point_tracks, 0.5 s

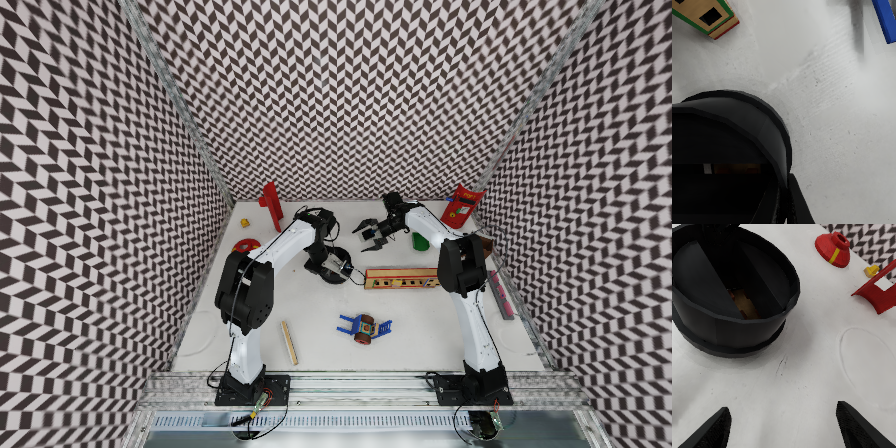R 90 64 871, -80 44 41, -41 -90 18, 75. L -30 167 787, 21 70 68, -50 68 -54, 6. Camera 797, -1 -63 -78
0: (387.7, 227.0, 0.822)
1: (365.0, 252.4, 0.863)
2: (354.3, 229.6, 0.880)
10: (318.0, 250.8, 0.705)
11: (325.3, 275.7, 0.780)
12: (329.2, 269.6, 0.794)

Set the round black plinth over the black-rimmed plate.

0: (387.7, 226.9, 0.822)
1: (365.1, 252.5, 0.863)
2: (354.2, 229.4, 0.880)
10: (317.8, 251.7, 0.704)
11: (325.7, 275.9, 0.780)
12: (328.7, 271.3, 0.791)
